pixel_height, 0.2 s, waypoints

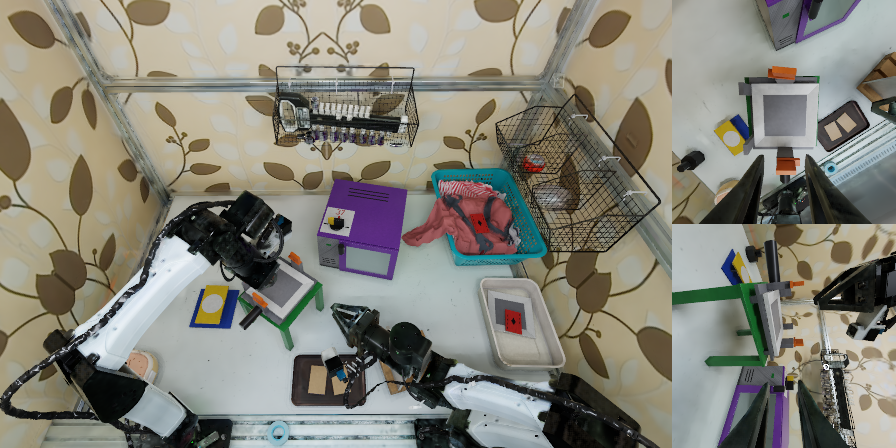R -6 724 337, -77 10 64, -2 -99 13, 26. L -161 656 391, 17 96 23, 80 1 -60, 40. Camera 907, -1 78 63, 100 1 0

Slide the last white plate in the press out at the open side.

R324314173513492498499 L265275251500500500501
